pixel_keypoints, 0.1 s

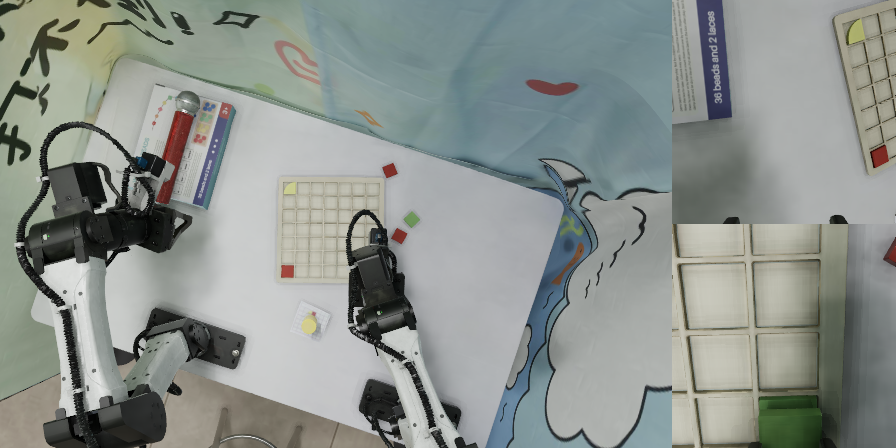R 74 107 1004, -1 -17 98, 100 2 1, 24. L -275 -11 863, 41 -15 90, 89 28 -36, 39. Camera 1034, 0 -4 -100

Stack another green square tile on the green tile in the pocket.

R541604503527578503545579503 L287507500356498499328483501
